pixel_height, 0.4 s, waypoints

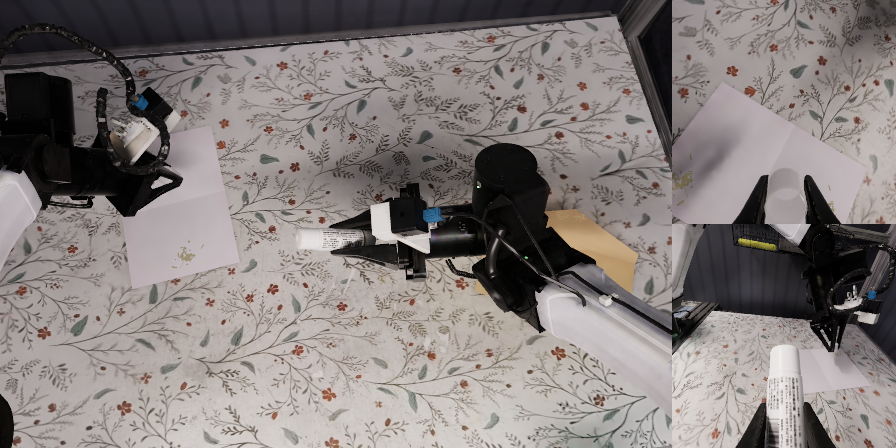R 12 565 185, -99 14 -3, -5 -15 99, 25. L -228 666 311, 50 79 34, 69 -13 -71, 25. Camera 765, 1 94 34, 100 -1 0

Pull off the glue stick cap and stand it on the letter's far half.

R343239201500500500488 L156170070494495518488
